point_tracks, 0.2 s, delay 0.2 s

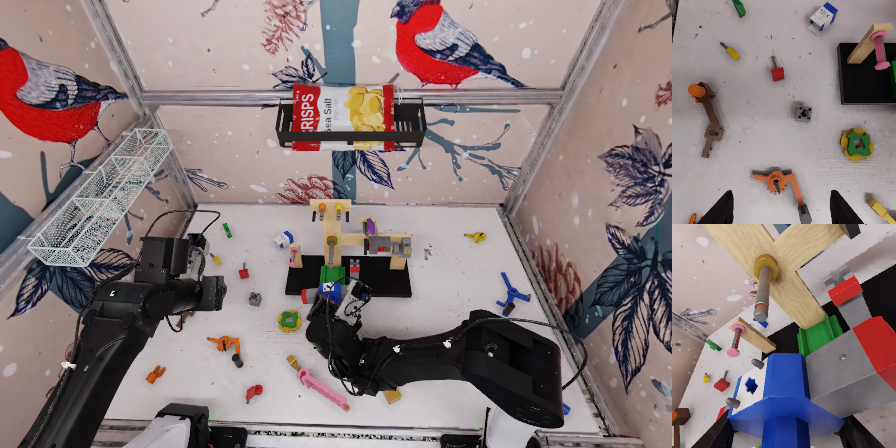R -14 183 768, -17 -45 88, 80 46 39, 64. L -274 143 690, 4 13 99, 100 0 -4, 60. Camera 802, -2 -70 -72
0: (339.2, 338.2, 0.662)
1: (315.7, 293.8, 0.751)
2: (343.8, 306.4, 0.784)
10: (180.2, 295.0, 0.572)
11: (227.4, 290.1, 0.689)
12: (191.3, 289.8, 0.692)

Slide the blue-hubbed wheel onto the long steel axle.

0: (336.1, 328.8, 0.666)
1: (317.4, 280.7, 0.746)
2: (339.4, 292.7, 0.781)
10: (180.1, 295.1, 0.571)
11: (227.4, 290.2, 0.689)
12: (191.4, 289.9, 0.692)
